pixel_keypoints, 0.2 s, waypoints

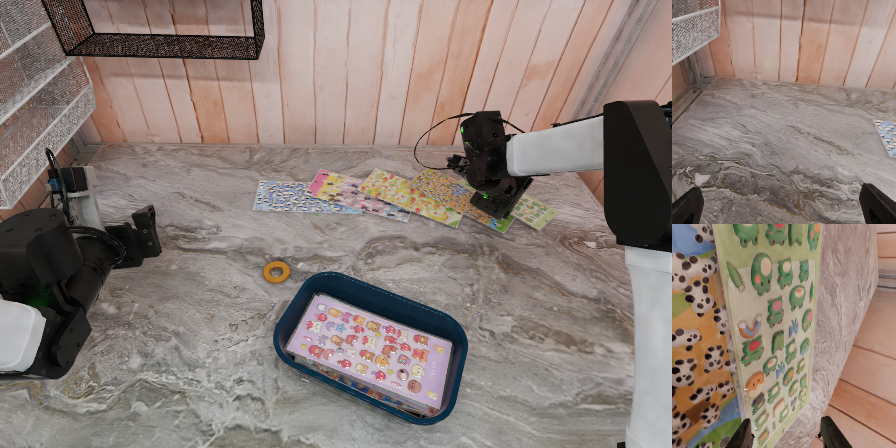R 344 -54 774, 57 14 81, 50 -84 -21, 39. L -323 -12 579, -12 -55 83, 99 -10 7, 91. Camera 534, 4 -71 -70

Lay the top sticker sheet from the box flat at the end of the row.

R655447510659485512677445511 L250565500
